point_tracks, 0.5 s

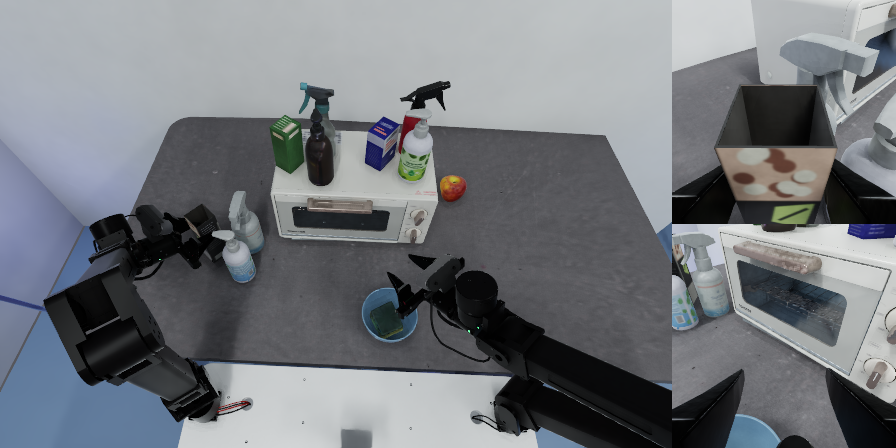R 137 88 781, -59 -42 69, 78 -51 35, 61. L -291 8 859, 65 -37 67, 71 59 -37, 49. Camera 845, 1 -56 -83
0: (450.6, 300.5, 0.699)
1: (389.1, 278.5, 0.767)
2: (417.9, 256.4, 0.796)
10: (153.8, 249.9, 0.779)
11: (214.9, 237.1, 0.847)
12: (196.8, 218.7, 0.872)

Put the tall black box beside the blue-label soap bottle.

0: (450.5, 300.4, 0.698)
1: (388.9, 278.5, 0.767)
2: (418.0, 256.2, 0.795)
10: (158.6, 255.1, 0.795)
11: (212.7, 236.6, 0.870)
12: (205.9, 229.7, 0.880)
